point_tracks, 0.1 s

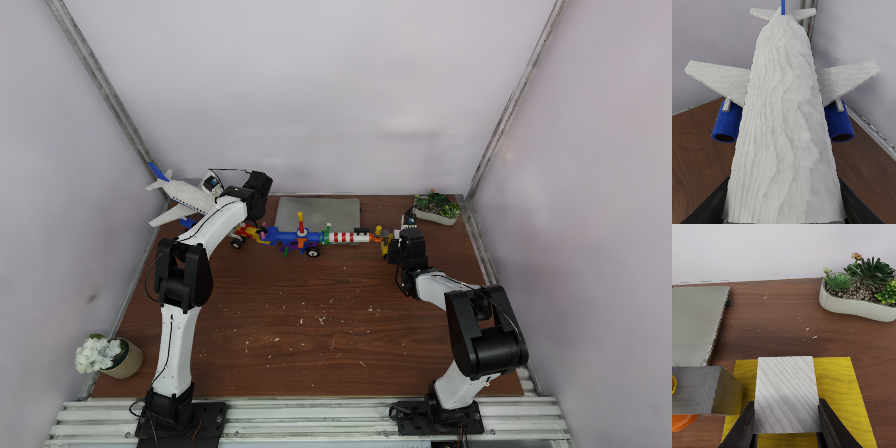R 199 55 969, 4 -34 94, 100 4 -2, 40. L -358 -43 980, -76 -3 65, 49 -68 54, 68. Camera 896, 1 -63 -78
0: (408.6, 259.8, 0.857)
1: (391.7, 241.7, 0.970)
2: (411.5, 242.5, 0.969)
10: (241.8, 210.1, 0.902)
11: (229.0, 200.8, 1.004)
12: (209.4, 219.8, 0.956)

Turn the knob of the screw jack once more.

0: (407.3, 263.5, 0.861)
1: (393.1, 243.5, 0.972)
2: (408.4, 244.3, 0.971)
10: (242.2, 209.9, 0.902)
11: (229.1, 201.7, 1.003)
12: (211.0, 218.7, 0.959)
